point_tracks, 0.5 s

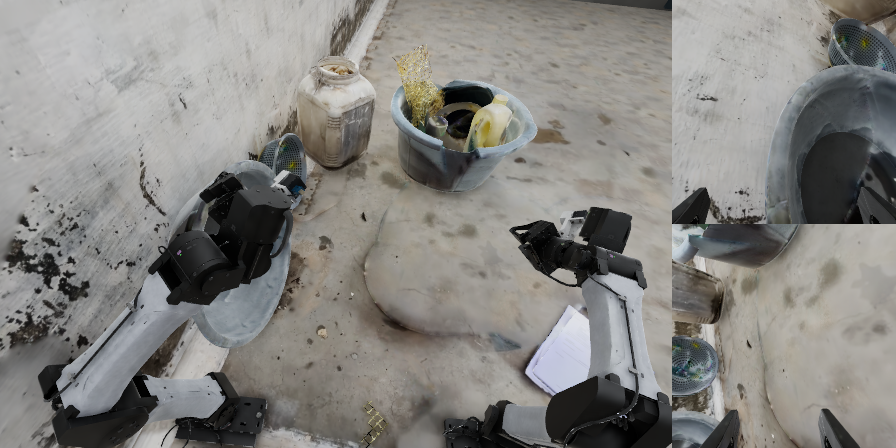R 435 36 774, -21 -20 96, 57 77 29, 51. L -175 -52 600, -30 -56 77, 45 63 63, 94. Camera 895, 3 -64 -77
0: (564.1, 253.7, 0.659)
1: (513.4, 227.5, 0.763)
2: (525.6, 250.2, 0.784)
10: (246.7, 234.1, 0.507)
11: (259.2, 215.9, 0.636)
12: (219.9, 173.4, 0.564)

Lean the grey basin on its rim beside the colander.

0: (564.0, 253.8, 0.659)
1: (513.2, 227.4, 0.763)
2: (525.6, 250.5, 0.784)
10: (257.9, 241.9, 0.516)
11: (271.1, 229.6, 0.648)
12: (243.1, 181.1, 0.585)
